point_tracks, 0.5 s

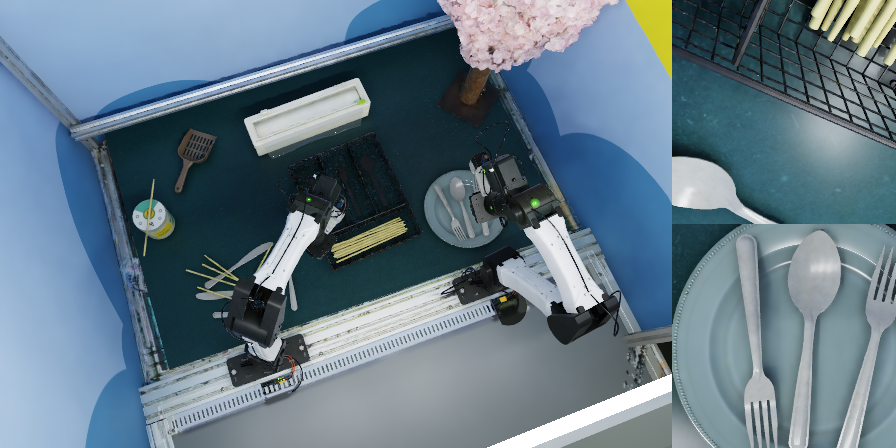R 341 -52 1247, -12 -7 99, 94 -32 9, 22. L -59 58 1296, -4 36 93, 76 62 -21, 15. Camera 1364, 0 -30 -95
0: (502.2, 203.7, 1.129)
1: (471.9, 204.8, 1.245)
2: (488.4, 199.2, 1.249)
10: (311.8, 230.7, 1.184)
11: (317.5, 251.9, 1.292)
12: (306.8, 243.0, 1.299)

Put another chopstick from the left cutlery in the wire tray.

0: (502.2, 203.6, 1.129)
1: (471.8, 204.8, 1.245)
2: (488.5, 199.1, 1.250)
10: (251.3, 251.2, 1.194)
11: (263.1, 269.7, 1.303)
12: (250.4, 263.9, 1.307)
